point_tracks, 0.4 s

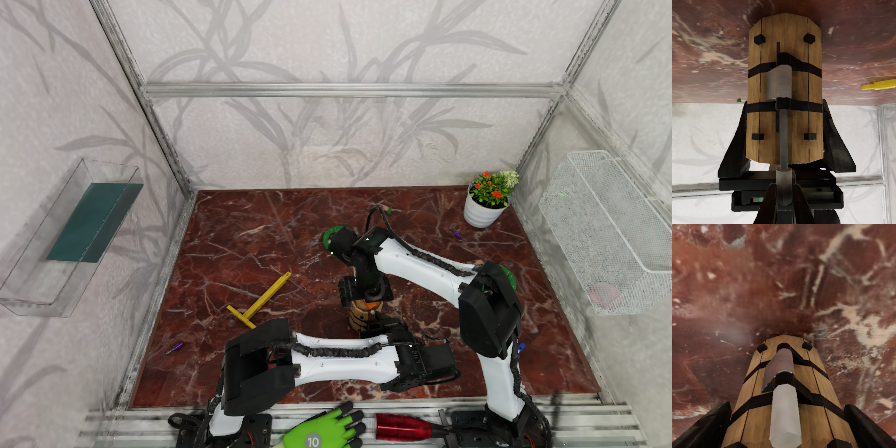R 74 200 880, 0 64 77, 99 -12 10, 79. L 86 212 788, -16 -34 93, -98 13 -12, 10. Camera 885, 1 -63 -78
0: (368.2, 278.1, 0.787)
1: (345.8, 305.0, 0.875)
2: (383.7, 299.7, 0.884)
10: (389.5, 352.9, 0.677)
11: (367.4, 317.9, 0.786)
12: (380.0, 315.7, 0.790)

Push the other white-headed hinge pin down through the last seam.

0: (368.4, 278.2, 0.787)
1: (347.2, 304.8, 0.875)
2: (382.3, 299.9, 0.884)
10: (389.3, 354.7, 0.686)
11: (368.2, 319.8, 0.796)
12: (378.1, 318.1, 0.799)
